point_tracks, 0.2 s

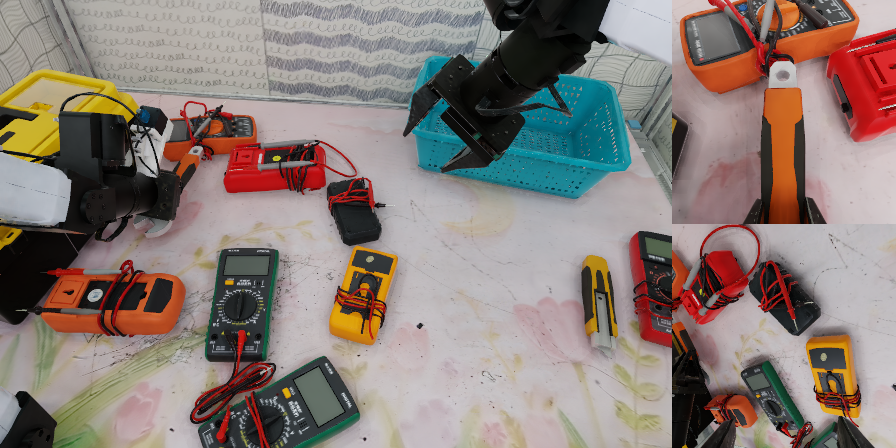R 114 -94 539, -42 37 83, 71 70 5, 59. L -260 -58 711, 14 -16 98, 97 20 -11, 22. Camera 560, 1 -66 -75
0: (505.0, 80.5, 0.439)
1: (408.1, 121.1, 0.537)
2: (455.0, 168.1, 0.541)
10: (124.9, 194.2, 0.594)
11: (182.9, 189.5, 0.709)
12: (157.9, 184.5, 0.713)

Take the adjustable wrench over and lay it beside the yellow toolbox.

0: (505.0, 80.5, 0.439)
1: (407.8, 120.8, 0.537)
2: (455.4, 168.5, 0.541)
10: (134.5, 213.9, 0.622)
11: (184.6, 203.5, 0.737)
12: (173.2, 201.5, 0.739)
